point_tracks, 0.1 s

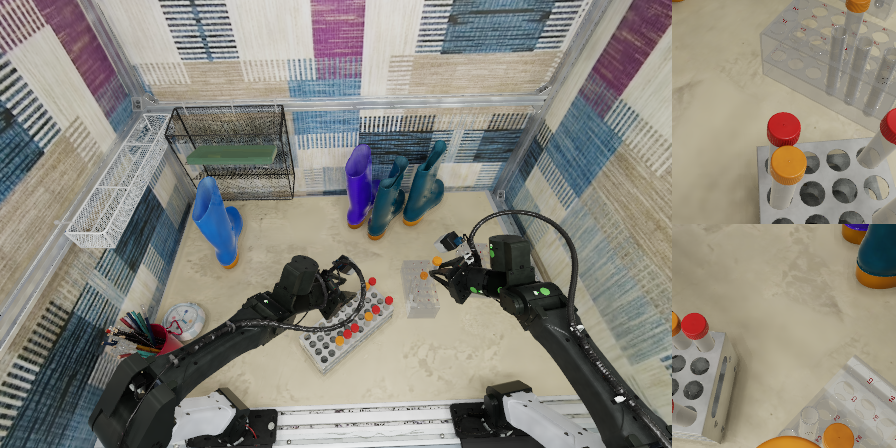R 239 114 761, -57 -5 82, 70 -55 45, 15. L 27 159 790, 71 -3 70, 55 64 -54, 42. Camera 887, -1 -63 -78
0: (484.1, 281.9, 0.662)
1: (432.1, 276.4, 0.753)
2: (440.3, 267.4, 0.769)
10: (309.6, 297.4, 0.706)
11: (354.3, 297.9, 0.774)
12: (340.1, 279.2, 0.807)

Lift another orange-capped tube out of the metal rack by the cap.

0: (486.4, 290.2, 0.678)
1: (437.3, 279.0, 0.774)
2: (445.0, 272.0, 0.785)
10: (310.8, 299.5, 0.715)
11: (355.2, 298.3, 0.783)
12: (340.7, 279.6, 0.815)
